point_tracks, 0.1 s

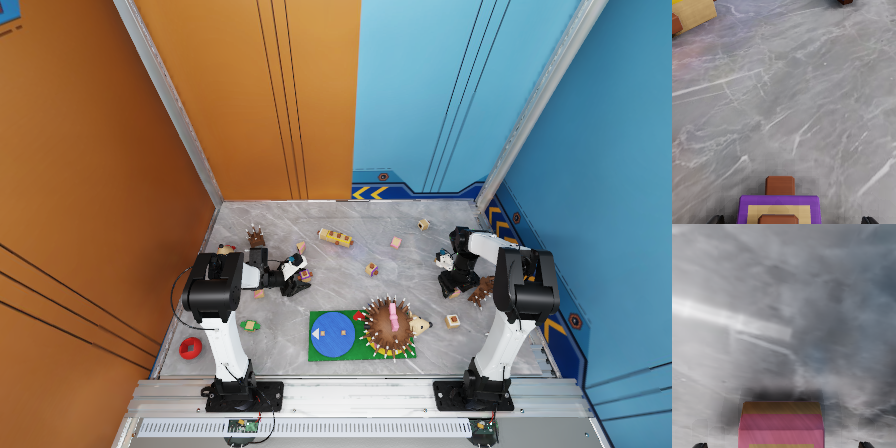R 400 230 932, 6 76 65, 95 -24 19, 65. L -110 191 977, 81 9 58, 36 71 -61, 63. Camera 884, -1 -65 -76
0: (462.5, 268.8, 0.855)
1: (443.1, 295.7, 0.924)
2: (465.1, 288.5, 0.940)
10: (273.1, 278.9, 0.908)
11: (308.5, 287.8, 0.952)
12: (301.7, 268.5, 1.002)

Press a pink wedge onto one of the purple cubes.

0: (462.6, 268.7, 0.855)
1: (443.2, 295.5, 0.924)
2: (465.1, 288.4, 0.940)
10: (272.7, 278.0, 0.909)
11: (308.0, 286.7, 0.953)
12: (301.4, 267.8, 1.003)
